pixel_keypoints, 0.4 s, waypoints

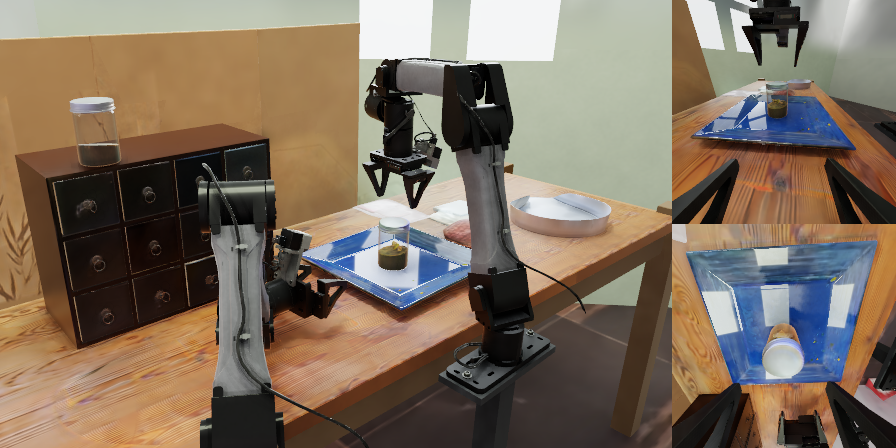R 125 -58 1208, 2 92 39, 62 29 -73, 91. L -24 98 1080, 71 -25 66, 71 24 -66, 91. Camera 559, 0 -93 -37

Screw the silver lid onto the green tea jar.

done
